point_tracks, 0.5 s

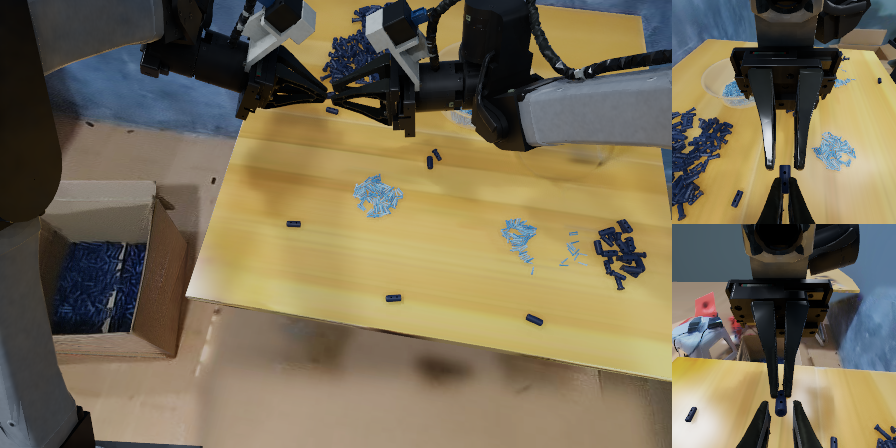R 7 -160 580, -99 2 16, 6 -89 46, 19. L -24 -161 581, 92 21 34, -4 89 -46, 7. Camera 557, -1 -44 -90
0: (442.1, 86.6, 0.560)
1: (341.2, 105.5, 0.571)
2: (342.8, 81.5, 0.589)
10: (219.0, 60.2, 0.540)
11: (316.0, 101.0, 0.575)
12: (317.2, 84.5, 0.587)

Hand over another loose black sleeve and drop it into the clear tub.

0: (441.4, 88.0, 0.561)
1: (340.6, 106.6, 0.572)
2: (342.2, 83.1, 0.589)
10: (218.3, 60.1, 0.539)
11: (316.5, 98.3, 0.572)
12: (317.6, 84.9, 0.582)
